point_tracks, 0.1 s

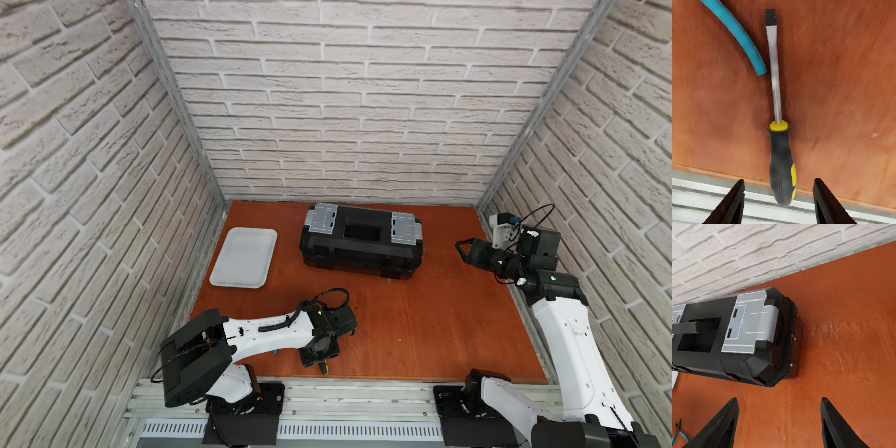R 358 65 730, -28 -22 93, 91 26 33, 58. L -47 378 775, 0 65 76, 95 -24 21, 47. Camera 884, 2 -64 -77
0: (506.4, 263.7, 0.618)
1: (457.0, 244.5, 0.717)
2: (478.5, 251.1, 0.743)
10: (317.6, 342.1, 0.683)
11: (330.8, 351.1, 0.782)
12: (308.4, 359.0, 0.768)

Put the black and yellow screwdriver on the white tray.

0: (506.4, 263.7, 0.618)
1: (457.1, 244.5, 0.717)
2: (478.4, 251.1, 0.743)
10: (316.9, 342.7, 0.683)
11: (329.3, 351.9, 0.782)
12: (306.9, 359.6, 0.767)
